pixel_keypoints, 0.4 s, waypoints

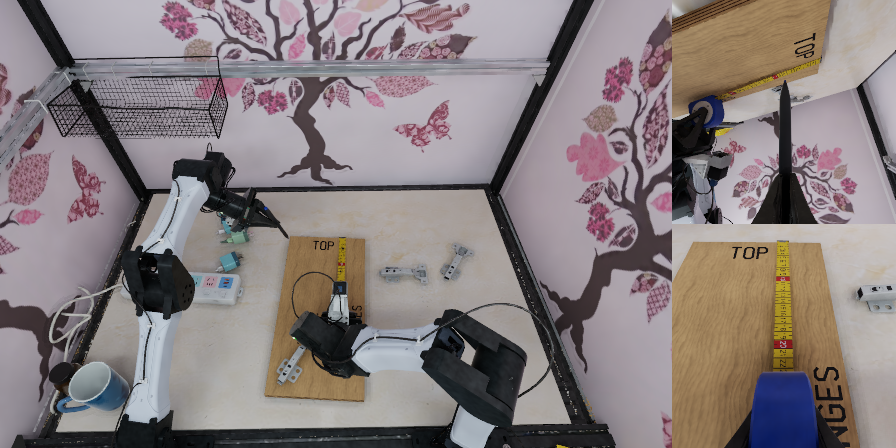R 8 217 891, 4 -22 98, 100 3 -4, 30. L -153 -2 914, 83 39 40, 22 -88 41, 8. Camera 883, -1 -63 -77

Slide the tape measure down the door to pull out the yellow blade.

R500679505498638504507639505 L393468500440493498438504502
